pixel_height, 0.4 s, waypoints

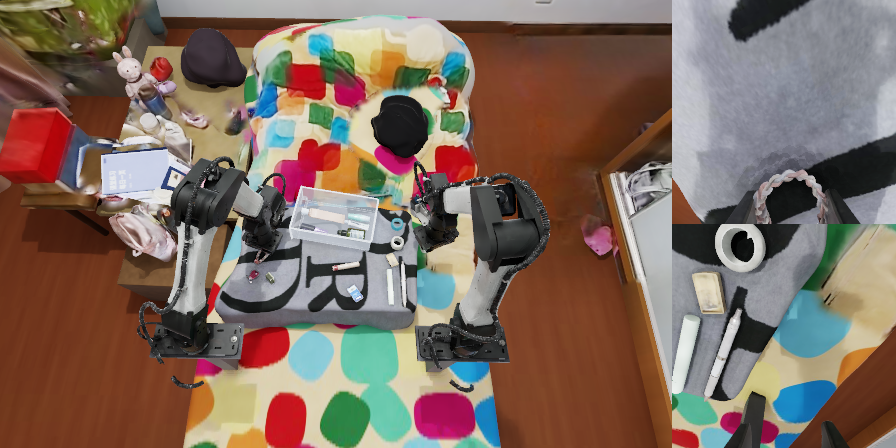R 254 1000 456, 0 100 -1, 91 1 40, 38. L -220 1108 498, -4 100 -1, 92 3 -40, 36. Camera 1132, 0 88 47, 100 1 0

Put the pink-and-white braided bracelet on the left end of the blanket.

R430246133500500500501 L267247022502501502464
